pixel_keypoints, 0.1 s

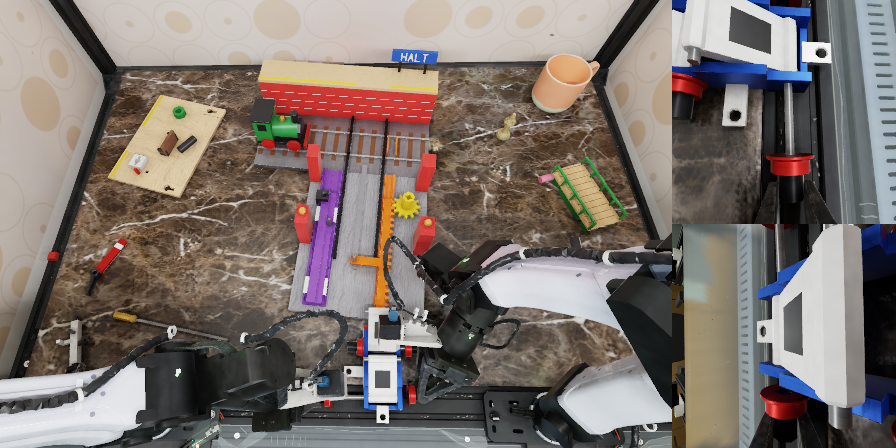R 135 255 620, -41 87 28, 4 -28 96, 16. L -37 267 620, 61 40 69, 0 86 -51, 17. Camera 702, -3 -43 -90

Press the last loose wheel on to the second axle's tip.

R624660504586758515583745490 L418739510477766511478745498
